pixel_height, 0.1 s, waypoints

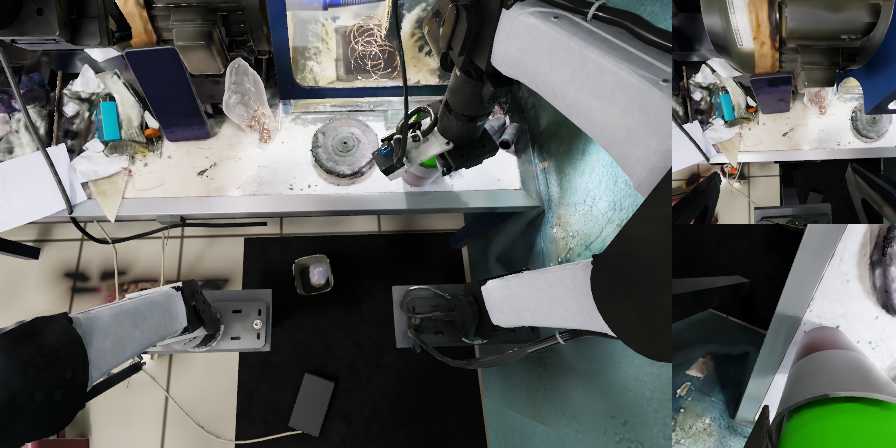R 161 490 235, 4 99 -11, -38 12 92, 16. L -255 278 276, 1 88 47, 100 -2 1, 91. Camera 975, 0 96 28, 100 0 0

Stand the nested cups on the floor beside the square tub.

R442165486499500499490 L073031698501501499501
